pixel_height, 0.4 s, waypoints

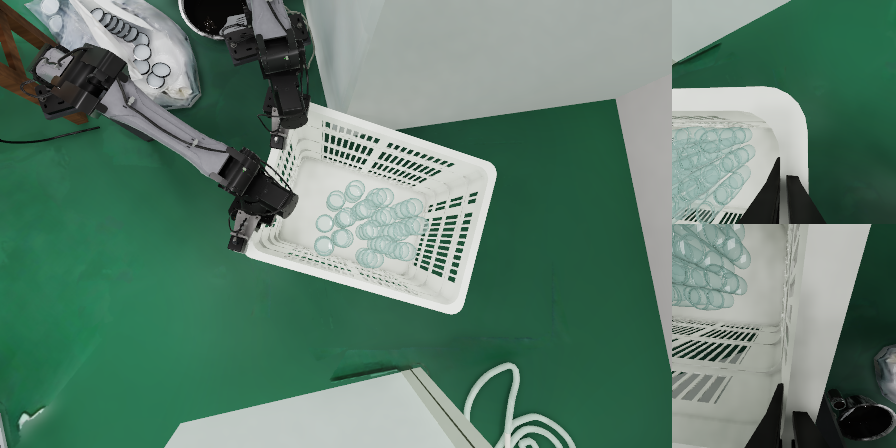R -41 798 305, 2 99 -15, -98 5 19, 7. L -123 797 26, -8 85 -52, -96 8 27, 4. Camera 1110, 10 99 5, 99 -10 0

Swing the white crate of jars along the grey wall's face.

R298118319507482493493 L266224305499493504496
